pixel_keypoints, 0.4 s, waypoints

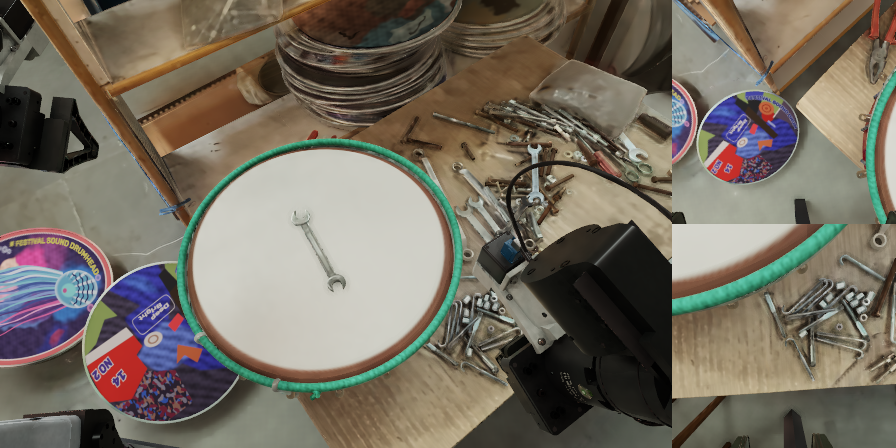R 175 125 453, -16 19 97, 84 -48 23, 29. L -299 -82 491, 14 7 99, 98 12 -15, 92. Camera 655, -8 -54 -84

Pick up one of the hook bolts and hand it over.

R764717529660721522702677522 L120328500
